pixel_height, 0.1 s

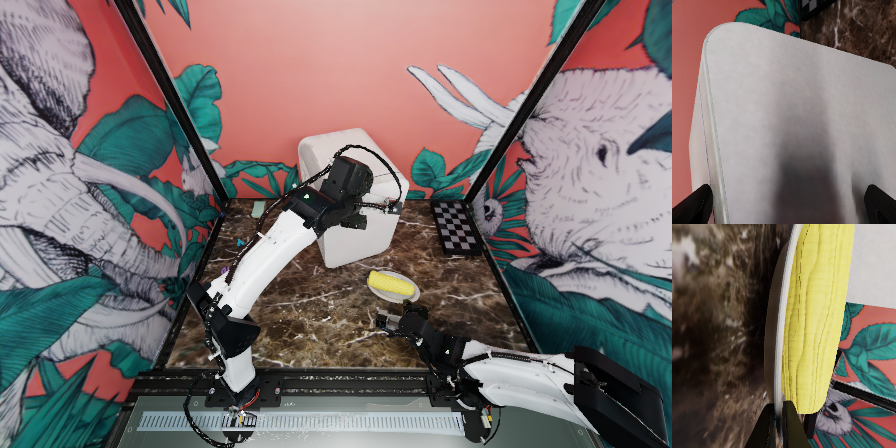R 237 740 278, -1 50 87, -6 -86 50, 4. L 82 439 453, 45 55 71, -7 81 -58, 96. Camera 790, 1 77 64, 100 -1 0

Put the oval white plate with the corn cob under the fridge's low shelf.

R406302057502501503496 L364202340495500503500
